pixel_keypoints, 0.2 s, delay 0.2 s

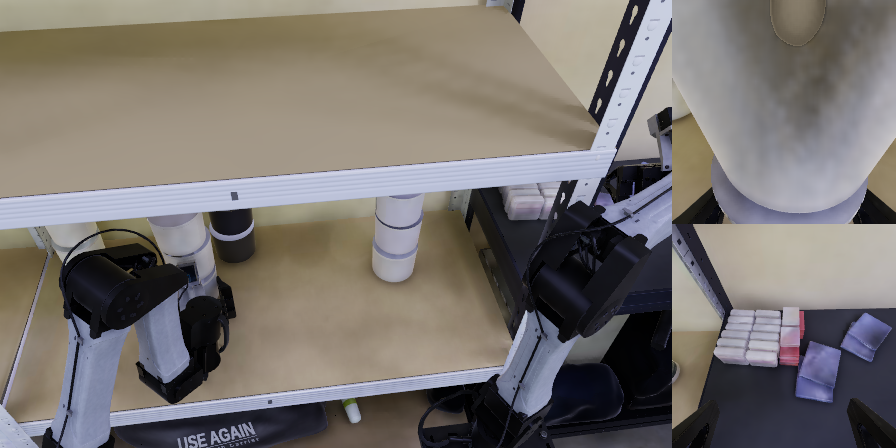R 489 -72 900, -11 -20 97, 99 -8 9, 95. L -270 121 1061, -28 -54 79, 96 -18 21, 87. Camera 880, 0 -71 -70

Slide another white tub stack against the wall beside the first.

R850449500 L362657502382585501332600503
